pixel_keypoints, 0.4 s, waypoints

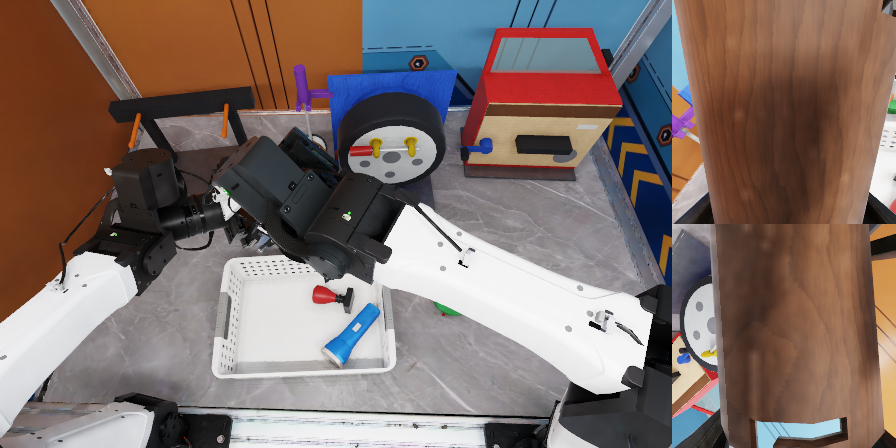R -22 -92 526, 3 -56 83, -75 -56 -36, 79. L -95 -48 609, 84 -27 48, 38 91 -15, 83. Camera 720, -6 -50 -86

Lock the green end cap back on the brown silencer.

R480513375509462398465407413 L367486515447485522434432510
